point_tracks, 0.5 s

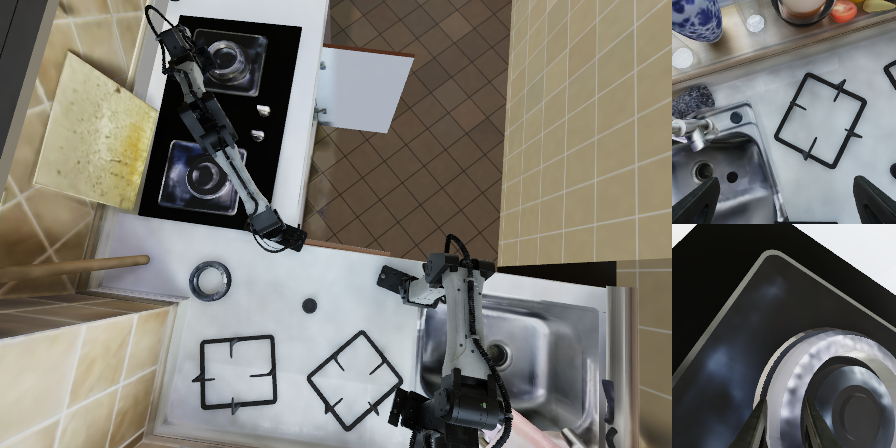R -442 -558 1122, 0 -53 85, 91 -36 -22, 26. L 164 418 686, -17 59 79, -92 -39 9, 94. Camera 1070, 0 -15 -99
0: (193.8, 65.0, 1.020)
1: (201.1, 63.9, 1.127)
2: (212.1, 57.5, 1.117)
10: (438.6, 416.4, 0.592)
11: (389.3, 411.8, 0.691)
12: (440.5, 436.1, 0.681)

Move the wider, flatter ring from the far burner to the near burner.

0: (187.5, 55.0, 0.979)
1: (196.9, 48.2, 1.075)
2: (202.0, 45.6, 1.071)
10: (438.6, 416.3, 0.592)
11: (389.2, 411.8, 0.691)
12: (440.5, 436.1, 0.681)
